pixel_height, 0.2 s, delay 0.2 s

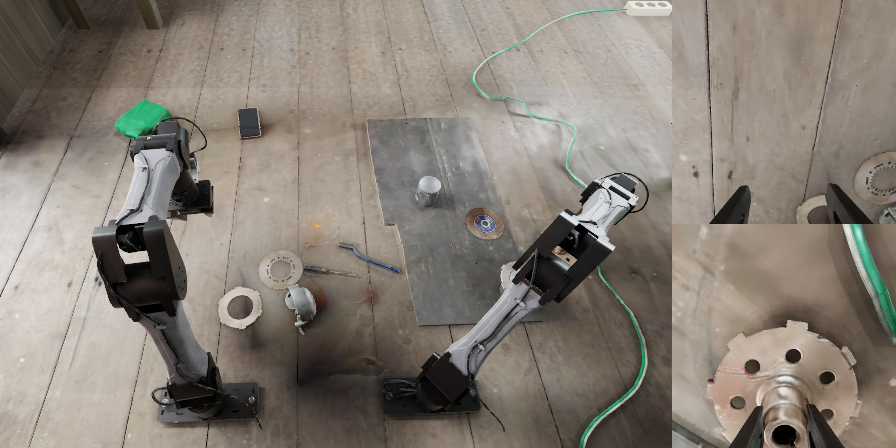R 591 854 511, 15 98 15, 68 1 -73, 30. L -308 763 530, -3 99 14, 99 0 16, 54. Camera 891, 2 83 55, 100 -2 0

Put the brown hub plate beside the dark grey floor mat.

R564250018500503497470 L197214128500500500501
